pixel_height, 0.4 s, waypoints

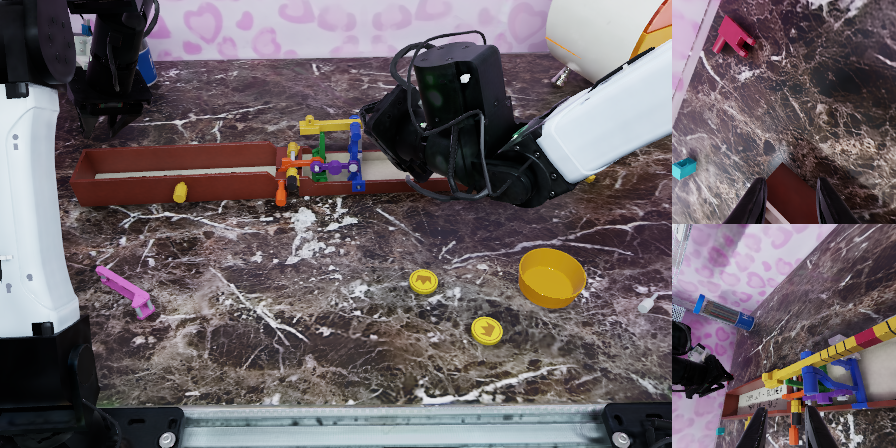R 38 398 560, -46 34 82, 61 79 1, 23. L -354 479 662, -45 89 3, 75 36 56, 34. Camera 540, -2 72 70, 100 2 0

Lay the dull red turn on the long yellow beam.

R375120142500500500499 L078121060524467527501
